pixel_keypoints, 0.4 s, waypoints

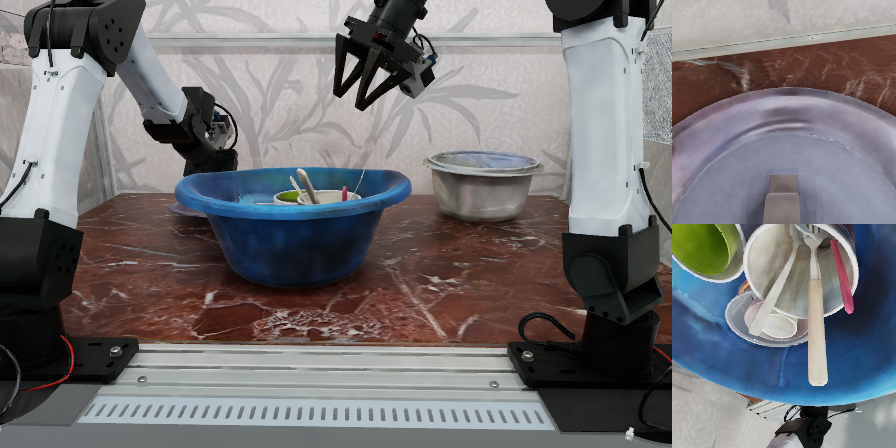R 22 -179 660, -48 84 24, 54 50 -68, 52. L -239 -94 1038, 15 31 94, 98 5 -17, 15. Camera 303, 0 -95 -31

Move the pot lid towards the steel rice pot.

R578200537525314528567339547 L376348493416385485409383488
